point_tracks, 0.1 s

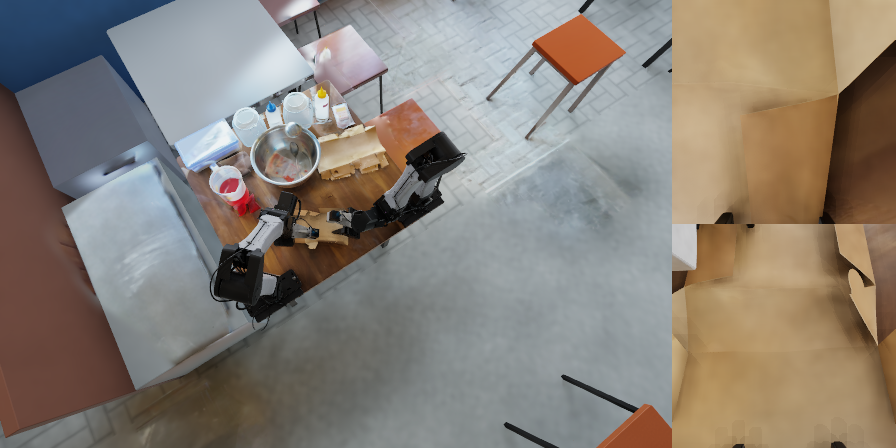R -2 10 1164, -77 15 62, 6 -95 31, 40. L -174 45 1152, -1 24 97, -6 97 -24, 40. Camera 1128, 0 -30 -95
0: (362.4, 221.7, 1.090)
1: (335.0, 234.6, 1.155)
2: (336.1, 218.9, 1.173)
10: (283.4, 229.0, 1.036)
11: (287.5, 244.5, 1.145)
12: (289.1, 228.5, 1.159)

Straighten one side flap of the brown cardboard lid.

0: (362.4, 221.6, 1.091)
1: (335.6, 234.6, 1.158)
2: (336.5, 218.9, 1.176)
10: (283.5, 229.9, 1.038)
11: (287.2, 245.0, 1.147)
12: (288.7, 230.4, 1.161)
